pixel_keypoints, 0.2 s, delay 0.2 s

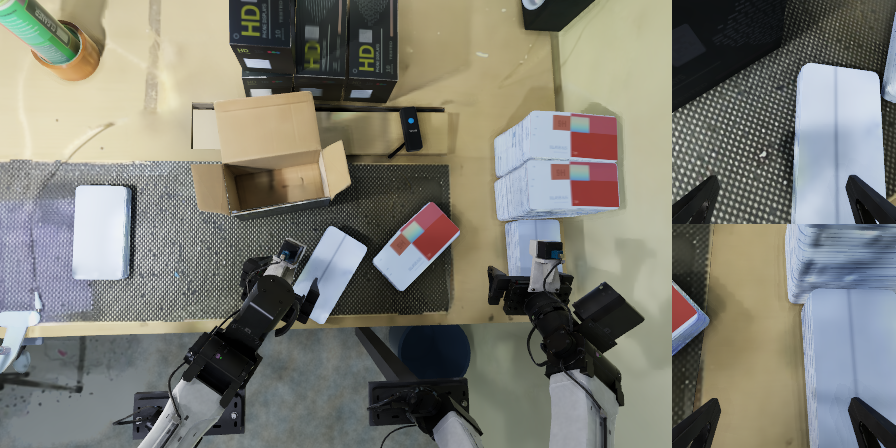R 354 94 713, 0 -46 89, 100 1 1, 94. L -85 92 687, 27 -40 87, 90 44 -8, 93. Camera 769, 9 -9 -99

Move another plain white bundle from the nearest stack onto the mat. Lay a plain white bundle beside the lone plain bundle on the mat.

R736625492672562494734557484 L448627500503591498447548500
